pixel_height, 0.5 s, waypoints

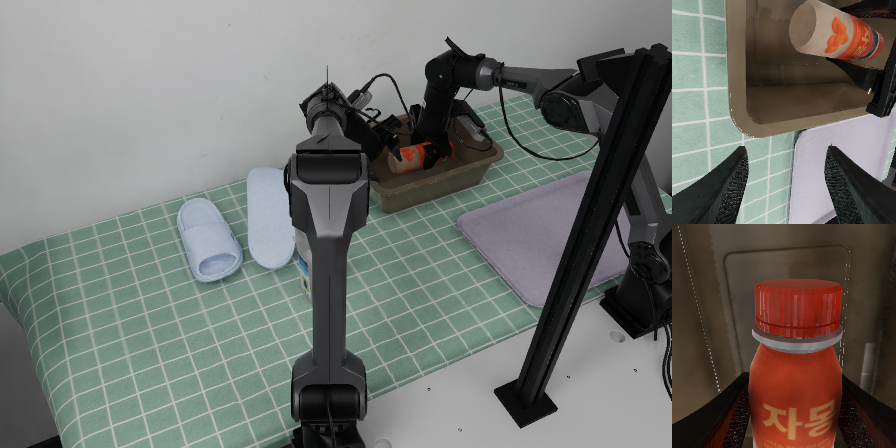R 182 803 1051, -10 99 11, 39 14 -91, 50. L 87 717 908, 48 81 34, 70 -58 41, 49. Camera 872, 0 69 72, 100 0 0

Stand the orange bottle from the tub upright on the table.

R426132127509501508459 L360160132501500503501
